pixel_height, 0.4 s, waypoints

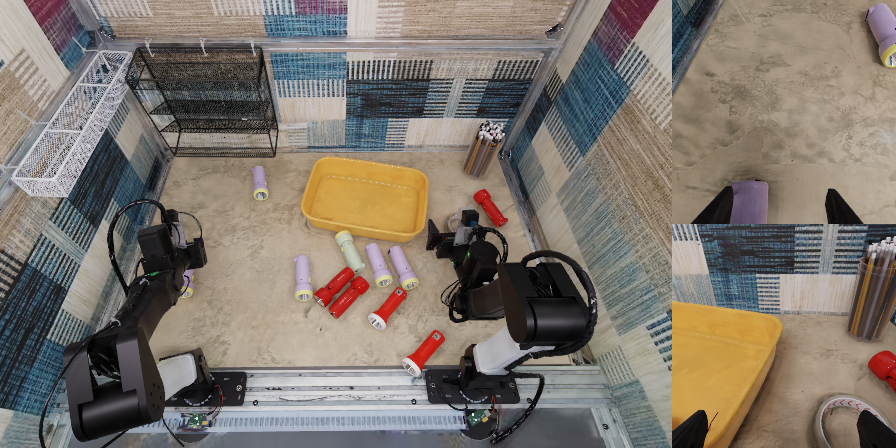R 286 774 530, -9 14 99, 100 3 8, 93. L -381 797 479, -12 62 77, 99 0 15, 59. Camera 892, -1 83 56, 100 1 0

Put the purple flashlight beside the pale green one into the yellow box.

L178269081469501495499
